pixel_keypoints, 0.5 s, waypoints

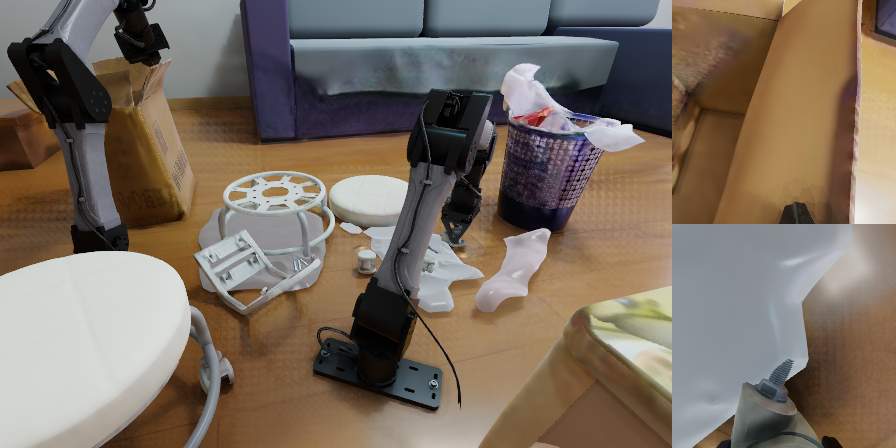R 301 25 862, 2 85 53, 57 -44 69, 42. L -467 -407 880, -21 22 95, 87 -41 28, 0. Camera 488, 0 -86 -50

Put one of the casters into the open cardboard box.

R631422479619495491626483477 L323237537338289528330290527
